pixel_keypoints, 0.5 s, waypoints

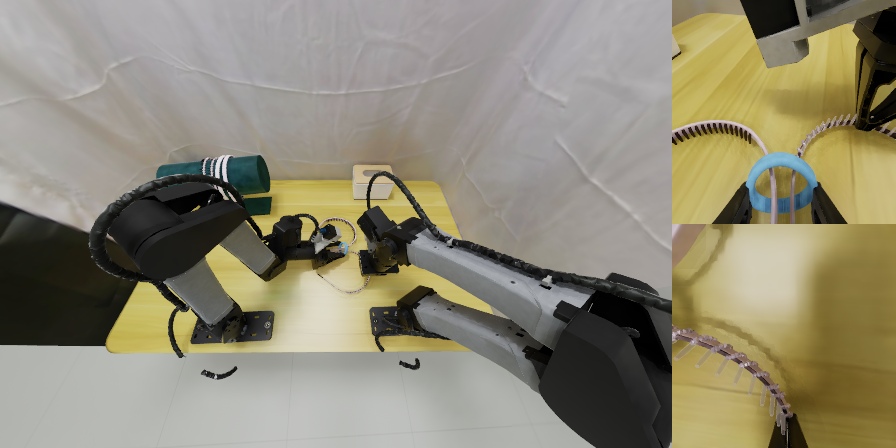R 101 138 569, -14 47 87, 99 1 15, 3. L 12 80 594, 90 4 44, 23 81 -54, 40. Camera 569, 1 -55 -83

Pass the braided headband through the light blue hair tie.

R547550504525569500542568508 L467540510507557497500523519
